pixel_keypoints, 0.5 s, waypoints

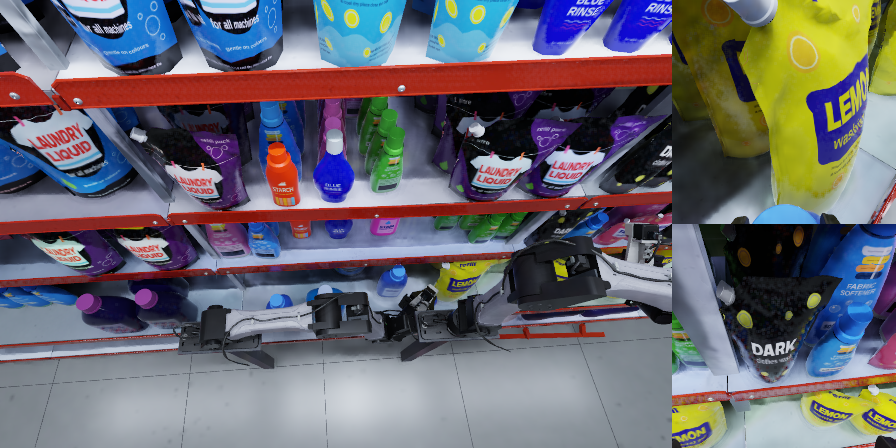R 603 65 771, 10 -46 88, 100 3 -10, 92. L 300 230 1110, 68 -47 57, 71 60 -36, 33. Camera 941, 0 -46 -89

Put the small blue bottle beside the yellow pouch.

R803593500738542500795545499 L569641525592614534588608522
